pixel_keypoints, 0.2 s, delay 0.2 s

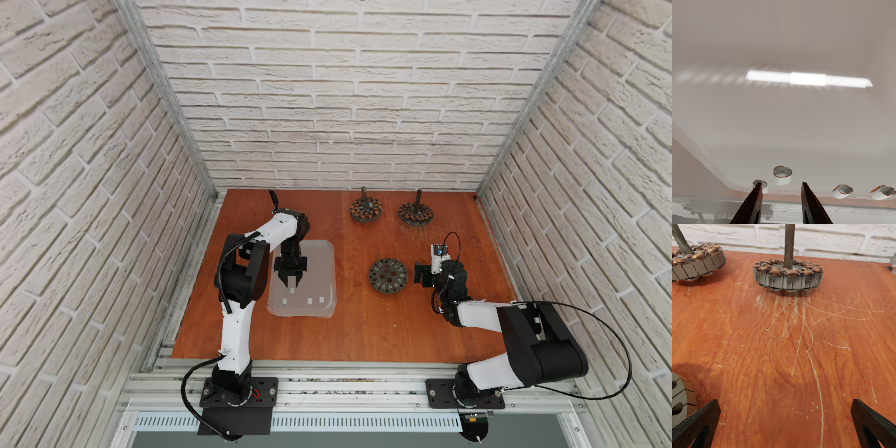R 321 133 941, 1 -40 92, 100 -6 -4, 92. L -146 198 922, -4 87 49, 100 1 7, 27. Camera 886, 2 -63 -78

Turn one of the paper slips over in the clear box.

R606590500 L455543496466587495449588496
